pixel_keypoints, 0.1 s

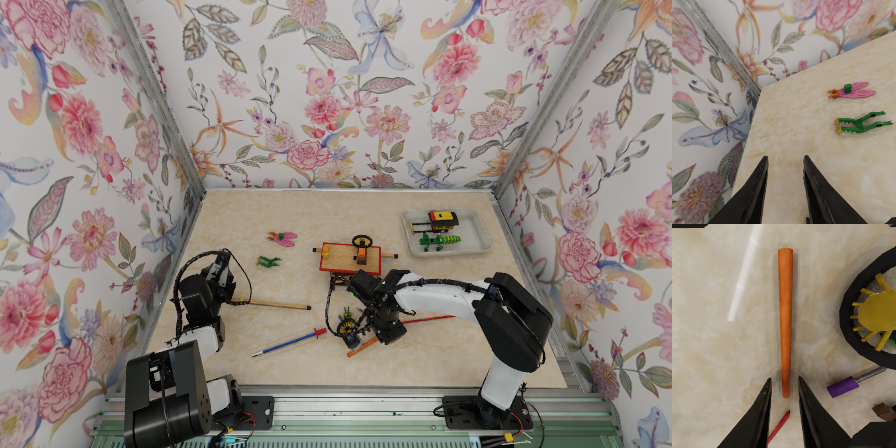R 124 301 863, 1 67 75, -49 -65 58, 25. L -325 124 885, -12 -52 85, 91 28 30, 35. Camera 876, 1 -64 -77

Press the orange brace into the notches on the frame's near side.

R552624458546669458536647458 L369610497395580503381568514
